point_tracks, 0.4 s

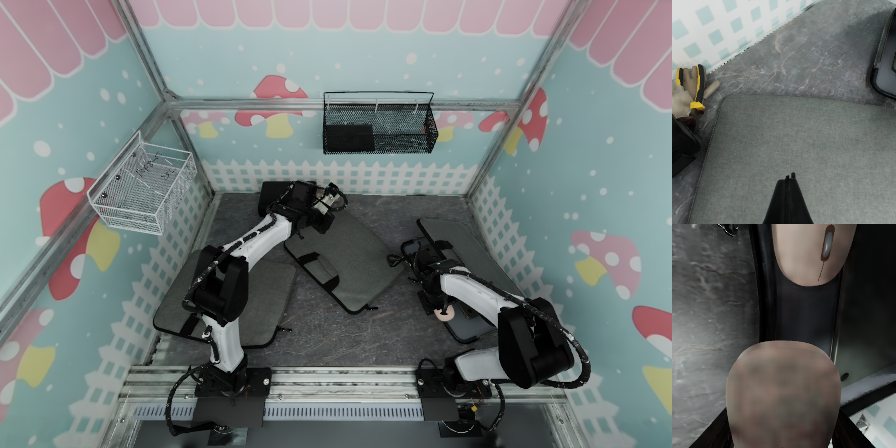R 329 251 879, 38 49 78, 88 -46 -15, 58. L -18 -22 930, 52 0 86, 72 55 -43, 0. Camera 896, 2 -63 -78
0: (436.3, 292.2, 0.785)
1: (428.7, 308.5, 0.885)
2: (451.7, 298.2, 0.873)
10: (309.1, 216.9, 0.827)
11: (332.7, 219.2, 0.926)
12: (328.4, 215.9, 0.934)

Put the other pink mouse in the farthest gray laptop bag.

0: (447.9, 292.6, 0.806)
1: (439.9, 308.0, 0.906)
2: (460.6, 297.8, 0.896)
10: (309.1, 216.9, 0.827)
11: (332.7, 219.2, 0.926)
12: (328.4, 216.0, 0.934)
